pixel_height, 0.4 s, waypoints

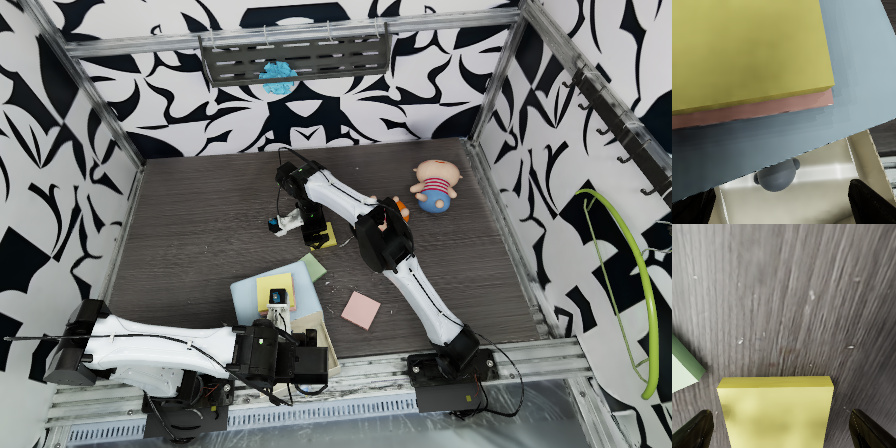R -84 879 555, -1 100 1, -25 -1 97, 87. L -122 769 218, 2 87 49, 100 -2 0, 87. Camera 909, -2 83 55, 100 2 0

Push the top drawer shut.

R314232032500500500501 L286340140500500500501
